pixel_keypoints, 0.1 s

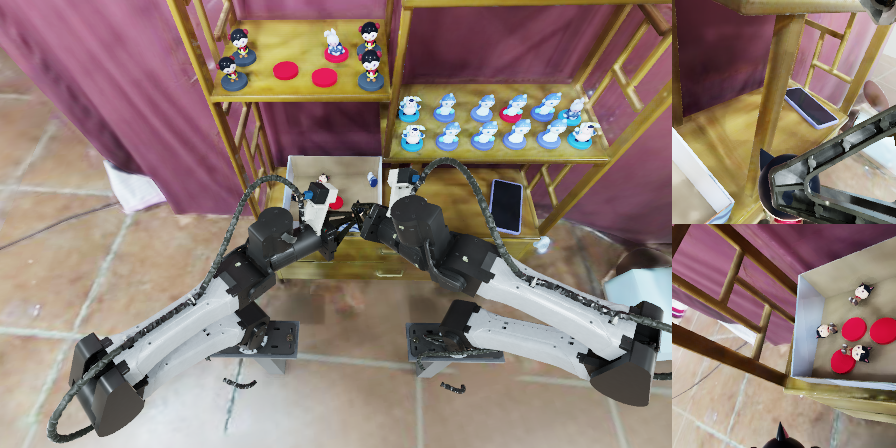R 50 -29 709, -55 -42 72, 73 18 66, 23. L 29 -11 718, 82 -39 43, 58 53 -62, 15. Camera 839, -2 -52 -85

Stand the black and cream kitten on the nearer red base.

R565518500518475503531482497 L464528500522503492506481508
